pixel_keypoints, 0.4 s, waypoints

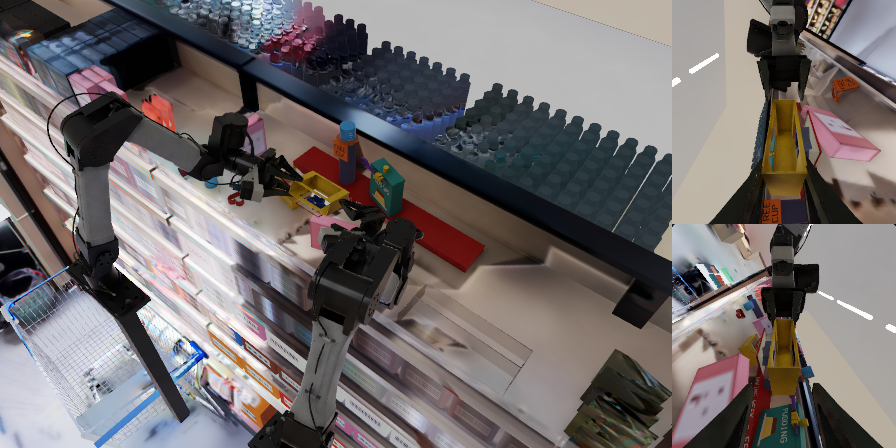R 9 -19 1138, -65 -56 51, 28 -80 -52, 62. L -89 -84 1185, 91 39 -12, -28 81 52, 36. Camera 1023, 0 -66 -75

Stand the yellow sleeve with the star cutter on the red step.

R532523514489497514500451514 L412413500459449492461438508
